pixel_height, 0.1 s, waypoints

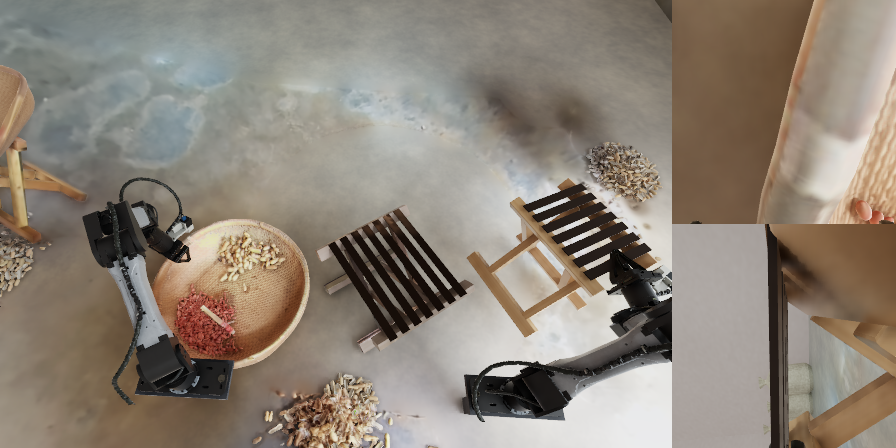R 708 805 390, -8 5 100, -8 100 -5, 5. L -526 1113 531, 16 99 4, 87 -12 -48, 75. Camera 1202, 1 86 51, 100 -1 0

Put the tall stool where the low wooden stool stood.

R613285360497499511495 L179255089500500499501
